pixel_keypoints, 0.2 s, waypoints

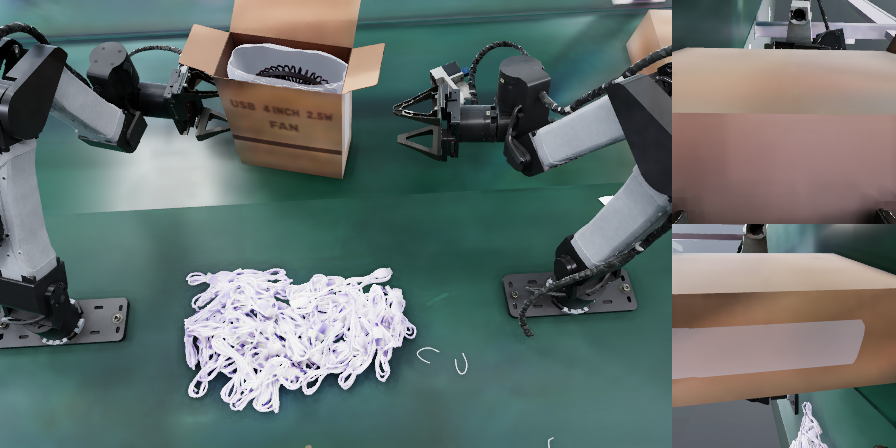R 107 -158 829, -98 -3 22, 19 41 89, 79. L -181 -194 869, 99 12 -7, -1 -45 -90, 85. Camera 809, -2 -43 -90

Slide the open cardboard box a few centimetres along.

R634354510559313488556372498 L324317500386295497398358503
